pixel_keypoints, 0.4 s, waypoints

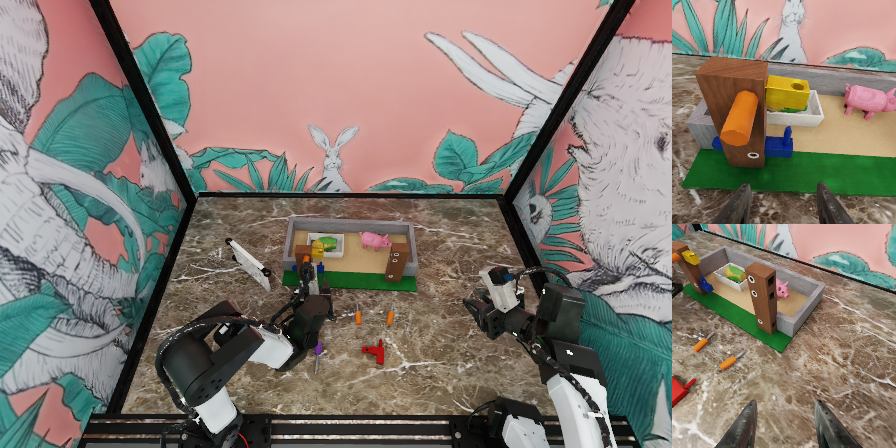R 316 171 757, -45 -25 86, 86 -39 33, 42. L -53 158 898, 8 -55 83, 99 -4 -12, 46. Camera 884, 1 -64 -77

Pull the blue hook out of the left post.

R685651500627621500646601500 L480626533497578533471577527
